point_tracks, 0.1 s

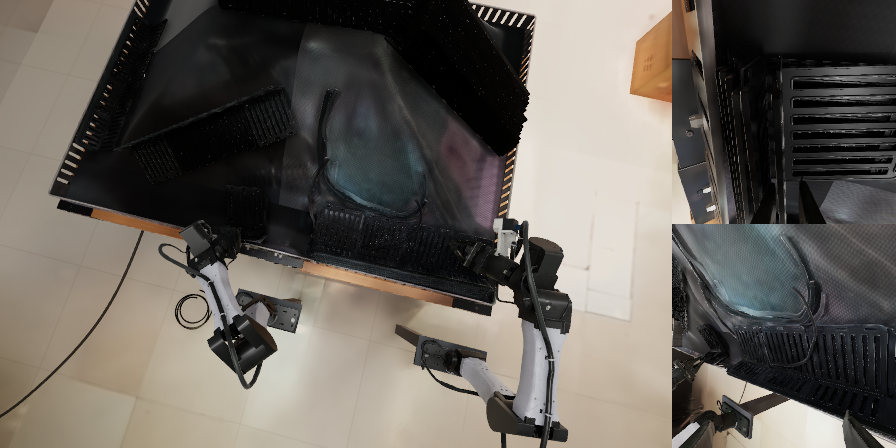R 322 60 825, -52 -40 76, 73 24 63, 80. L -315 26 1043, 15 -37 92, 6 -92 -38, 13. Camera 1134, 0 -21 -98
0: (505.9, 271.8, 0.735)
1: (452.8, 243.6, 0.794)
2: (472.0, 251.4, 0.857)
10: (219.9, 248.3, 0.933)
11: (237.5, 227.2, 1.037)
12: (238.1, 236.7, 1.050)

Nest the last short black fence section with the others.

0: (505.9, 271.9, 0.735)
1: (452.8, 243.6, 0.794)
2: (472.0, 251.4, 0.857)
10: (220.0, 248.2, 0.933)
11: (237.6, 226.3, 1.036)
12: (238.3, 237.4, 1.051)
